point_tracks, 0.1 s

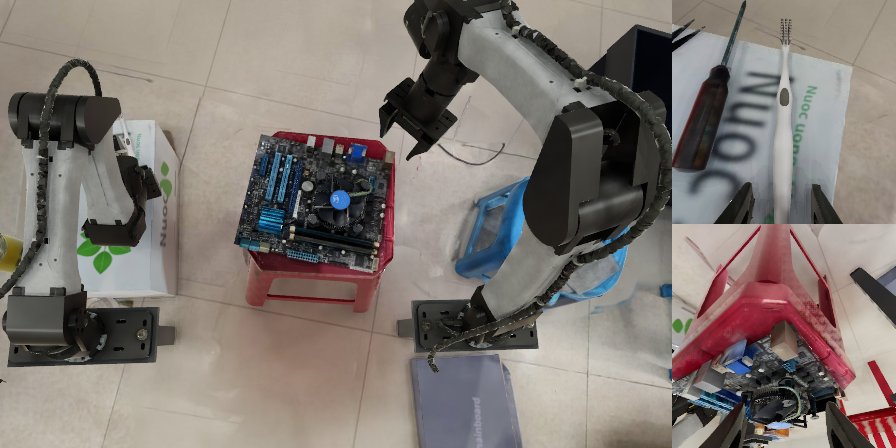R 102 -133 737, -30 45 84, 74 67 -10, 54. L -444 -115 992, -30 -52 80, 94 -30 17, 40. Camera 1219, 10 -24 -97
0: (433.4, 91.5, 0.636)
1: (381.2, 128.1, 0.741)
2: (415.5, 157.7, 0.734)
10: (131.1, 197.4, 0.896)
11: (148.0, 167.8, 0.997)
12: (120.3, 175.3, 0.987)

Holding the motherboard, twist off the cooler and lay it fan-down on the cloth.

0: (433.4, 91.5, 0.636)
1: (381.0, 127.9, 0.741)
2: (415.7, 157.9, 0.734)
10: (126.4, 194.0, 0.871)
11: (144.3, 164.1, 0.971)
12: (115.8, 171.9, 0.961)
